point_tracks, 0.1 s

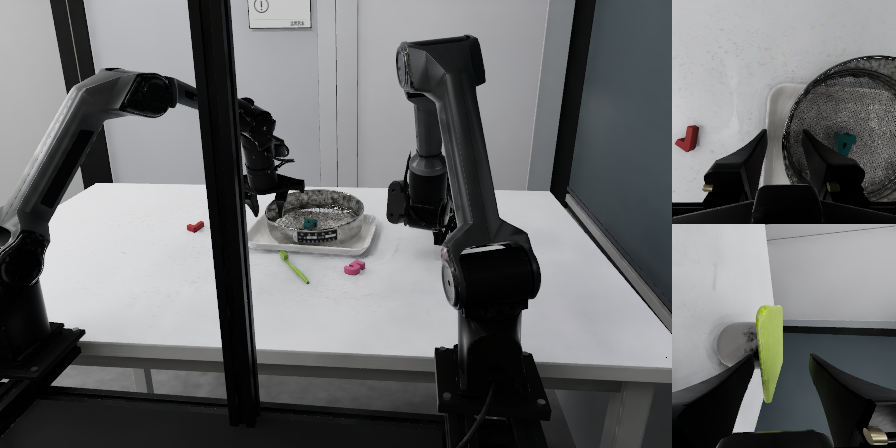R 225 -54 1086, 39 -17 90, 5 -98 -21, 63. L -141 -30 1169, 5 70 71, 99 4 -11, 45. Camera 442, -1 -93 -36
0: (437.1, 205.0, 0.977)
1: (449.1, 217.3, 1.094)
2: (453.2, 175.4, 1.077)
10: (260.5, 165.3, 1.085)
11: (284.1, 210.3, 1.166)
12: (253.7, 209.1, 1.173)

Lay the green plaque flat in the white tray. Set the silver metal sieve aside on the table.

0: (438.4, 205.7, 0.978)
1: (450.6, 208.7, 1.091)
2: (452.8, 186.9, 1.083)
10: (260.8, 166.9, 1.084)
11: (274.2, 211.1, 1.168)
12: (264.5, 210.7, 1.171)
